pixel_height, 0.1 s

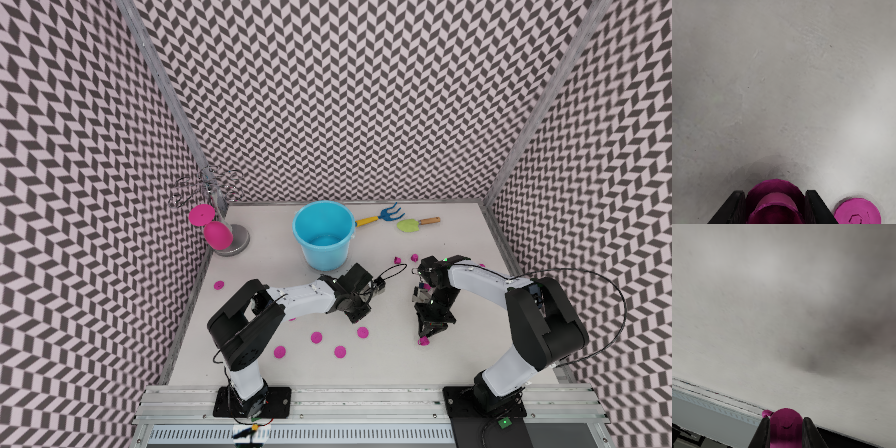R 244 835 268, -24 89 -39, 96 29 6, 19. L 63 844 353, 37 90 21, 50 0 -87, 34. Camera 887, -2 77 64, 100 2 0

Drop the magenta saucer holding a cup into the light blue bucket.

R425335049500500499494 L361307043500500500494
